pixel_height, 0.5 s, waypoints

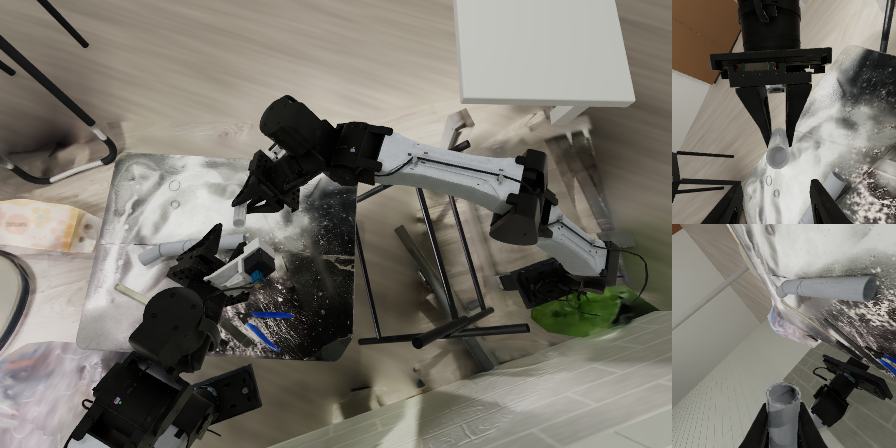R -165 565 168, -81 47 -36, 59 68 -43, 20. L -171 523 98, 11 46 88, 55 71 -44, 50. Camera 749, 0 97 23, 100 0 0

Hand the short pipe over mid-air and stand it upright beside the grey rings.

R241205190501499502493 L231235224499500499500
